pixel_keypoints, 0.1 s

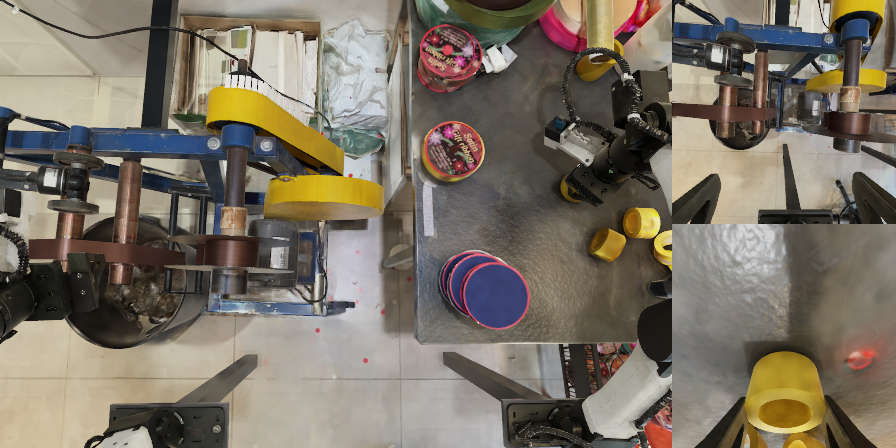R 433 -71 824, 6 20 98, 71 -70 10, 50. L -344 49 588, 1 -30 96, 100 -4 -2, 94. Camera 843, 0 -14 -99

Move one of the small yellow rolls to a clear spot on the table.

R775405516729458514752421513 L159626500
